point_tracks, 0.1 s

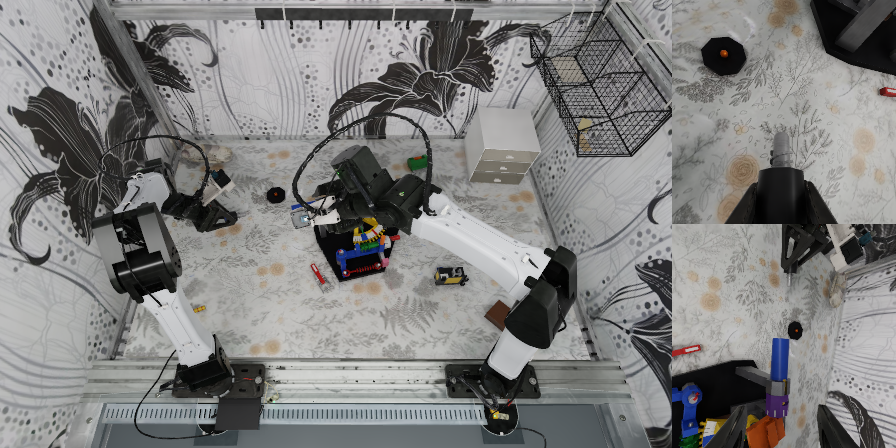R -31 -36 772, -59 2 81, -23 -96 -15, 49. L -281 -16 950, 63 21 75, 54 57 -61, 28. Camera 903, -1 -52 -86
0: (357.4, 203.2, 0.676)
1: (325.0, 222.8, 0.777)
2: (317.2, 191.0, 0.767)
10: (184.9, 206.5, 0.860)
11: (231.4, 223.1, 0.936)
12: (224.8, 212.9, 0.965)

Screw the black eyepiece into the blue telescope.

0: (354.0, 204.8, 0.686)
1: (323.3, 223.0, 0.789)
2: (315.9, 191.2, 0.779)
10: (194.8, 204.4, 0.842)
11: (245.3, 220.1, 0.891)
12: (244.6, 215.8, 0.906)
